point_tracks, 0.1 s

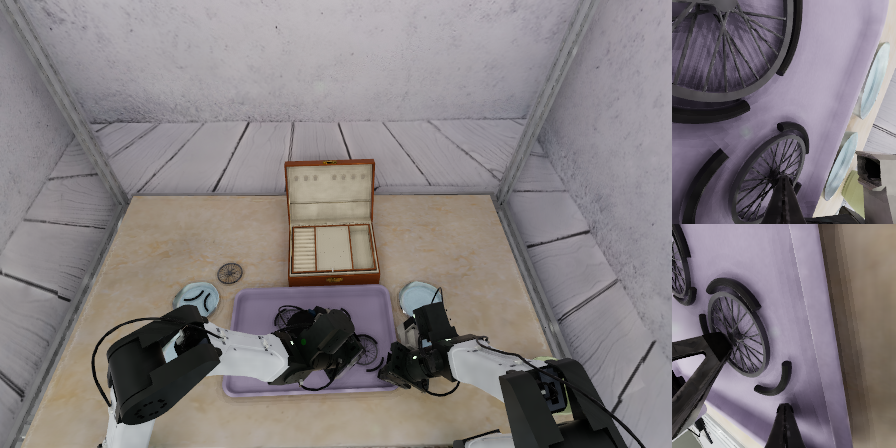R 100 324 852, -59 43 68, 77 55 32, 0. L 56 280 882, 61 18 77, 60 -74 -30, 0. Camera 869, 1 -66 -75
0: (423.8, 363.6, 0.771)
1: (379.1, 372.2, 0.849)
2: (385.9, 376.2, 0.856)
10: (327.3, 353.6, 0.789)
11: (363.9, 346.8, 0.879)
12: (358.4, 352.5, 0.885)

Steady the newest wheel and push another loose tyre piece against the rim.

0: (421.0, 357.2, 0.773)
1: (377.3, 365.3, 0.854)
2: (384.2, 369.2, 0.860)
10: (324.7, 358.0, 0.796)
11: (359.2, 353.9, 0.887)
12: (353.3, 359.5, 0.892)
